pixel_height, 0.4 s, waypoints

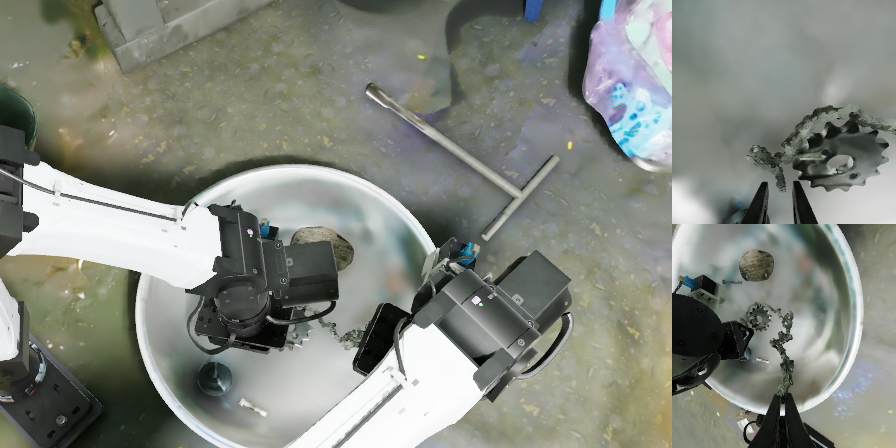R 48 729 219, -29 91 30, 86 39 -34, 6. L -104 891 290, -3 100 -1, 98 3 -19, 21. Camera 911, 0 89 45, 100 0 0

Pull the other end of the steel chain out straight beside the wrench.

R385356181499501499494 L250339016500500501501
